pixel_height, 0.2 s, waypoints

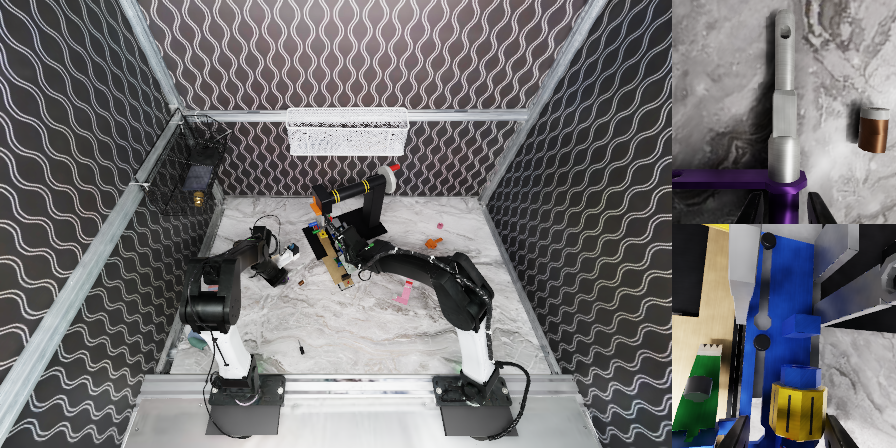R 60 825 522, -7 81 58, 86 -25 45, 44. L -191 877 462, 26 96 14, 71 -9 -70, 28. Camera 900, 0 78 63, 100 0 0

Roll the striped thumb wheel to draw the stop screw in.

R352250098493499535500 L282279023500500500501
